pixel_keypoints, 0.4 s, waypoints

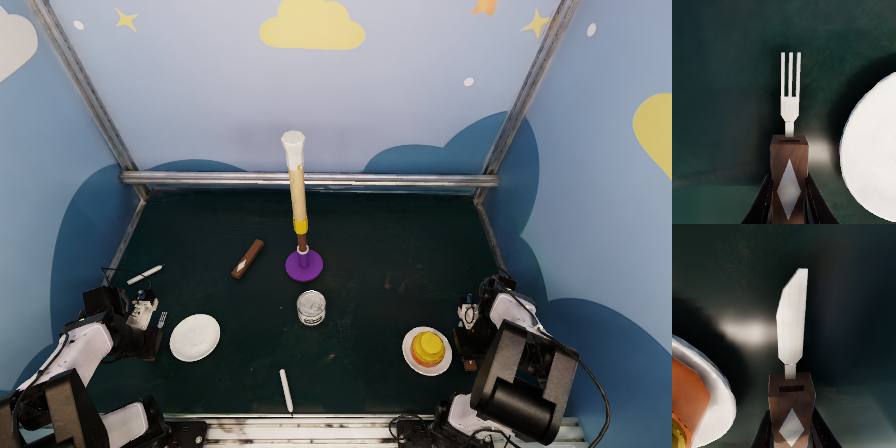R 323 320 853, -2 69 73, 100 1 2, 24. L -449 294 856, -2 40 92, 100 3 1, 23. Camera 885, 2 -64 -77

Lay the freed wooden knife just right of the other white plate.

R647669506625705501638705501 L292677506324685504311685504
